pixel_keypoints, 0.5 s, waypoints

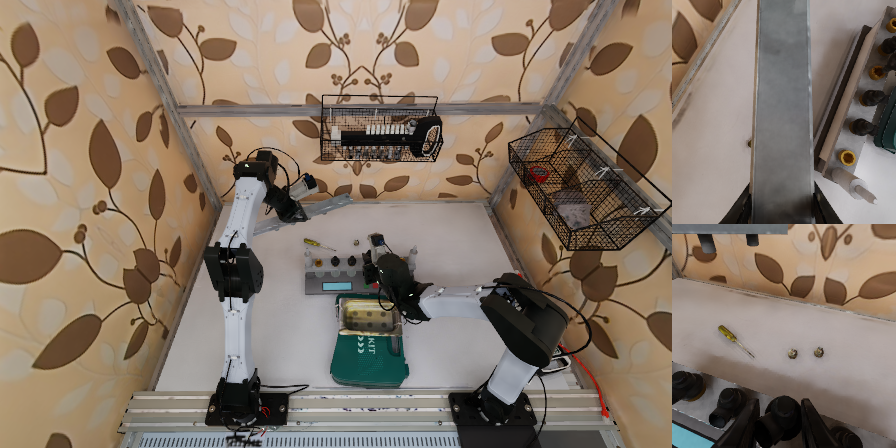R 103 95 898, -30 -44 85, 95 -26 20, 32. L -106 -29 908, 53 38 75, 42 66 -63, 38. Camera 879, -1 -67 -75

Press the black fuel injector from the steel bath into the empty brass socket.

R550581501529545501536543494 L440460500467489513465484487
